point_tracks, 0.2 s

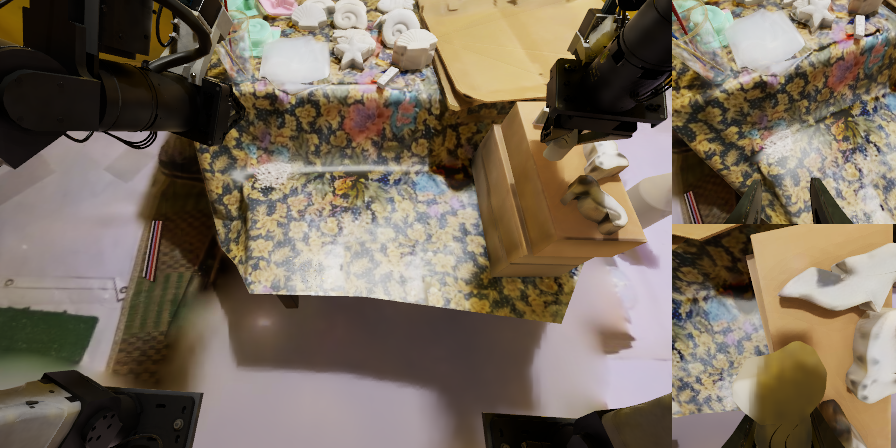R 284 -112 418, 9 29 95, 98 16 -14, 31. L -142 -150 431, 30 -26 92, 91 36 -20, 34. Camera 551, -3 -44 -90
0: (634.3, 64.1, 0.304)
1: (539.5, 132.9, 0.422)
2: (582.7, 137.9, 0.415)
10: (152.9, 101.2, 0.321)
11: (245.0, 114.8, 0.426)
12: (210.0, 102.9, 0.437)

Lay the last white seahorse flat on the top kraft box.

0: (646.3, 72.8, 0.318)
1: (551.7, 138.8, 0.435)
2: (588.3, 142.3, 0.430)
10: (152.8, 101.2, 0.321)
11: (245.1, 114.7, 0.426)
12: (209.9, 102.8, 0.437)
